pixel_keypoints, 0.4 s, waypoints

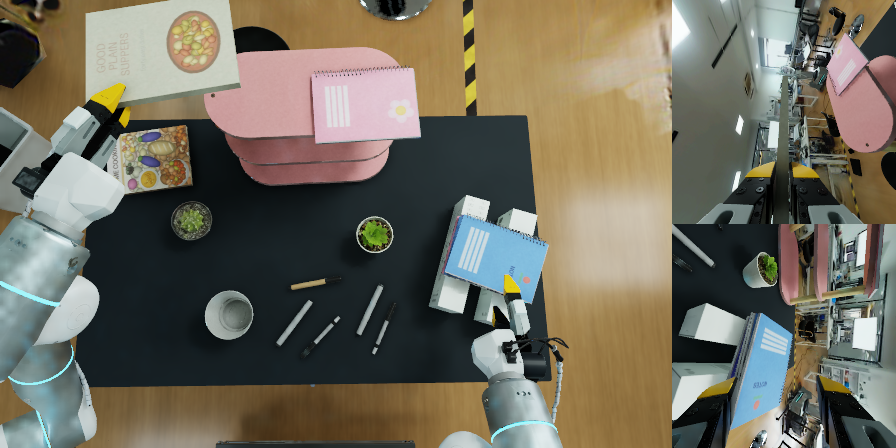R 340 145 950, -1 -67 75, -1 -75 -67, 90. L -304 -183 656, 44 -86 27, 3 31 95, 12. Camera 1207, 0 -18 -98

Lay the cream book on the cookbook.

R682680500658630502670576497 L236413667284333650279323672
